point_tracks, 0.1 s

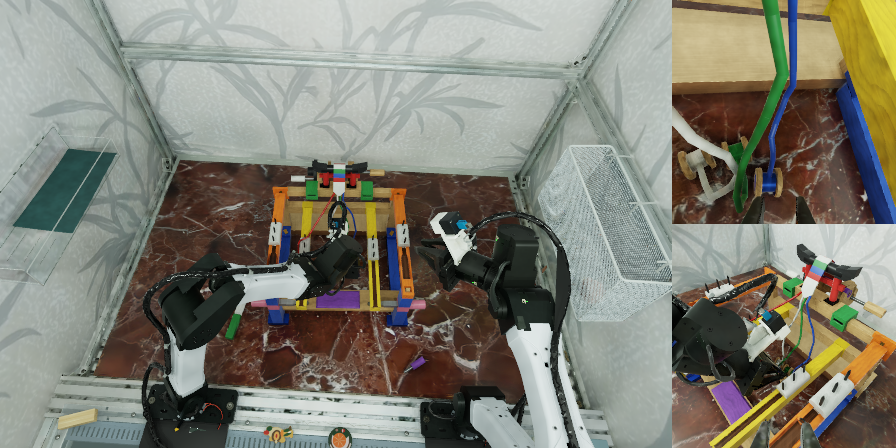R 174 47 786, -69 -31 66, 68 -60 42, 16. L 32 84 1030, 31 -19 93, 95 1 -32, 17. Camera 967, 0 -57 -82
0: (479.1, 270.5, 0.707)
1: (418.1, 253.2, 0.778)
2: (428.6, 241.8, 0.794)
10: (333.6, 269.6, 0.918)
11: (354.9, 256.2, 1.024)
12: (341.5, 255.8, 1.036)

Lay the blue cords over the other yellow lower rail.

0: (479.1, 270.5, 0.707)
1: (418.1, 253.1, 0.778)
2: (428.5, 241.9, 0.794)
10: (335.5, 268.0, 0.942)
11: (355.1, 255.5, 1.050)
12: (341.7, 254.9, 1.061)
